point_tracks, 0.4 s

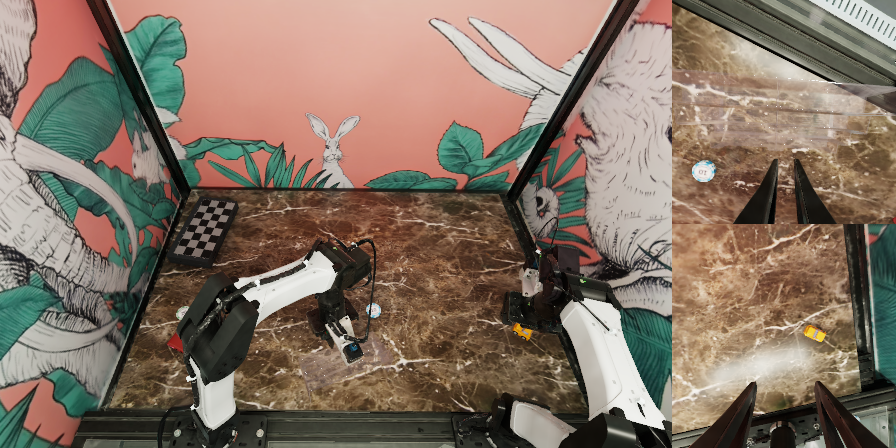R 414 215 786, 6 41 91, 97 19 -15, 60. L -3 269 790, 5 84 53, -91 27 -33, 17. Camera 878, 2 -63 -77
0: (543.1, 307.9, 0.677)
1: (499.2, 313.9, 0.792)
2: (536.0, 322.2, 0.779)
10: (331.3, 303.4, 0.726)
11: (327.2, 344.1, 0.784)
12: (341.7, 338.1, 0.796)

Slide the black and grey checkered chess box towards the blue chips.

0: (543.0, 308.0, 0.677)
1: (499.2, 314.0, 0.792)
2: (536.0, 322.2, 0.779)
10: (314.7, 278.8, 0.698)
11: (324.5, 317.5, 0.767)
12: (330.6, 311.4, 0.776)
